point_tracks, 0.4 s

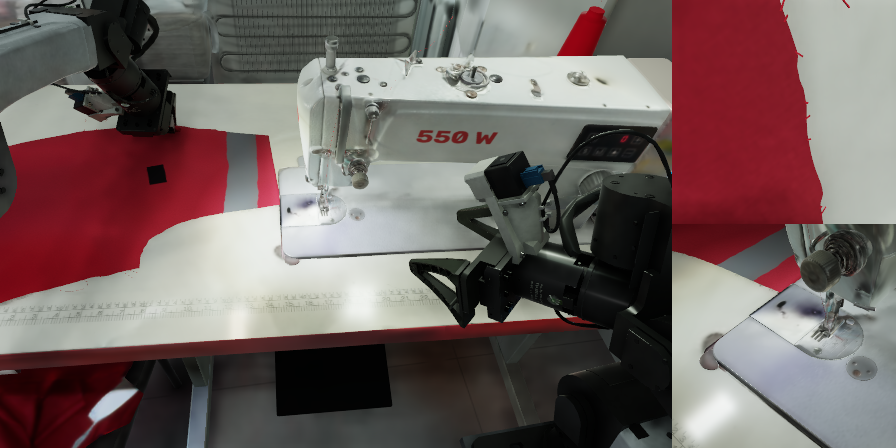R 116 19 504, -72 -25 65, 66 -54 52, 92. L -277 -162 787, 11 25 96, 8 -97 24, 9. Camera 530, 6 -64 -76
0: (560.8, 277.9, 0.426)
1: (414.8, 273.2, 0.475)
2: (471.9, 213.6, 0.534)
10: (131.0, 88.5, 0.671)
11: (170.3, 118.2, 0.790)
12: (167.5, 134.1, 0.783)

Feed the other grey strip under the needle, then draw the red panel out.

0: (560.8, 278.1, 0.426)
1: (414.8, 273.3, 0.475)
2: (472.0, 213.7, 0.534)
10: (111.4, 83.1, 0.656)
11: (154.7, 118.3, 0.773)
12: (152.4, 129.4, 0.768)
